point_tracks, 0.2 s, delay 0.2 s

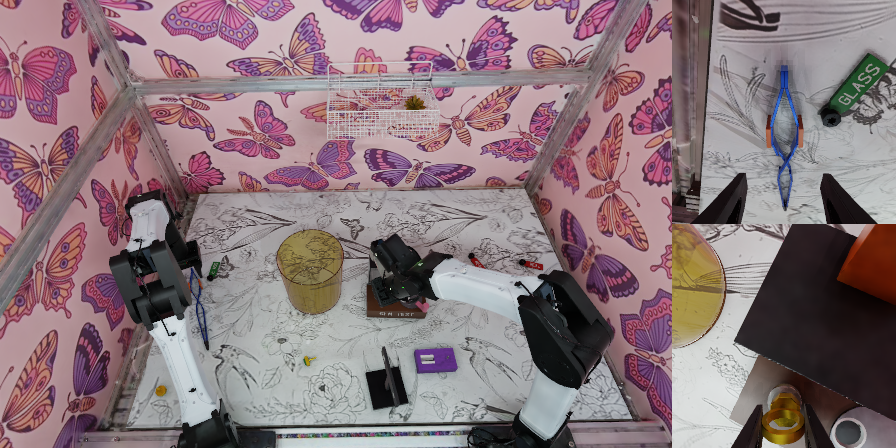R 118 168 912, -21 29 93, 91 -28 30, 27. L -387 139 960, 8 75 66, 93 -30 22, 53. Camera 887, -2 -64 -77
0: (401.6, 284.4, 0.800)
1: (374.9, 294.1, 0.905)
2: (391.5, 287.9, 0.919)
10: (171.6, 244.6, 0.881)
11: (203.1, 272.2, 0.968)
12: (174.7, 281.5, 0.952)

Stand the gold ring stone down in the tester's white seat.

0: (401.1, 283.5, 0.800)
1: (374.7, 293.0, 0.905)
2: (390.5, 287.1, 0.918)
10: (171.6, 244.6, 0.881)
11: (203.3, 272.1, 0.968)
12: (174.5, 281.6, 0.952)
